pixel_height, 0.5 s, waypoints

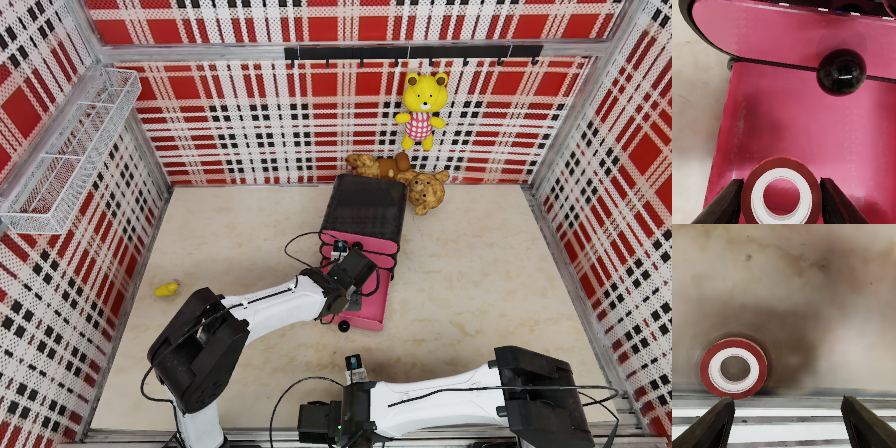R 60 850 200, 12 95 30, 98 -17 14, 75. L 6 813 463, 5 83 55, 100 -1 -8, 51. Camera 896, 0 77 63, 100 0 0

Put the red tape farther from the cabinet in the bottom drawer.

R348409066505503519501 L338290084501497501485
